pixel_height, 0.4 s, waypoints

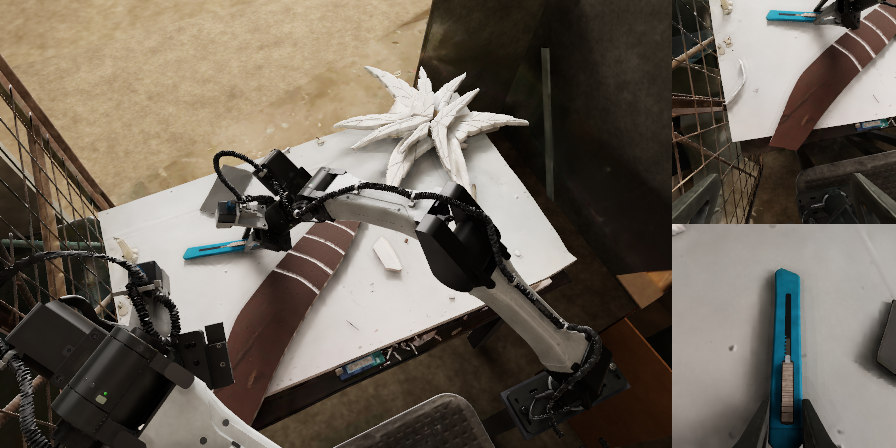R -171 855 448, -67 73 -11, -16 0 99, 23. L -191 594 154, -8 91 40, 97 -1 23, 93. Camera 873, 0 87 50, 100 0 0

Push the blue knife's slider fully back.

R246241015499502503477 L176356280501500501501
